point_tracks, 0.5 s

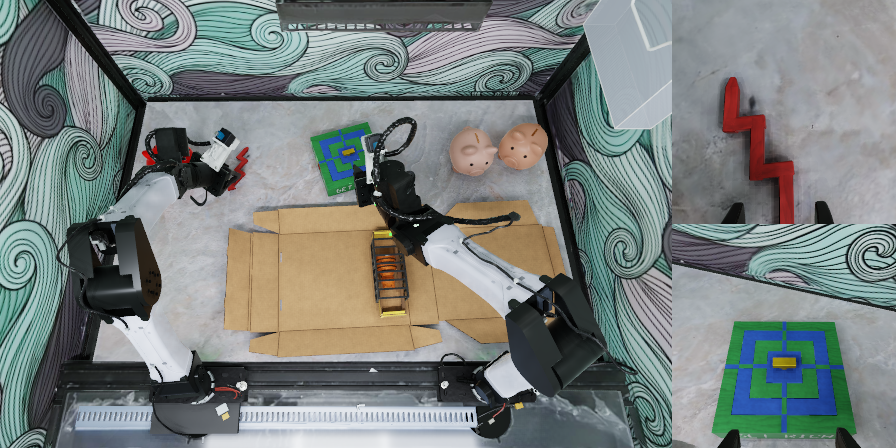R 67 -125 816, -27 -62 74, 95 -29 11, 47. L -265 -129 948, 36 -19 91, 82 54 -21, 34. Camera 893, 0 -35 -94
0: (387.9, 197.3, 0.728)
1: (352.6, 170.2, 0.813)
2: (381.6, 161.8, 0.820)
10: (197.0, 176.4, 0.838)
11: (238.3, 178.2, 0.942)
12: (222.1, 167.3, 0.953)

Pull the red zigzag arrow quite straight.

0: (387.9, 197.4, 0.728)
1: (352.5, 170.2, 0.813)
2: (381.7, 161.8, 0.820)
10: (201.5, 181.5, 0.861)
11: (241.5, 182.9, 0.965)
12: (225.5, 172.1, 0.976)
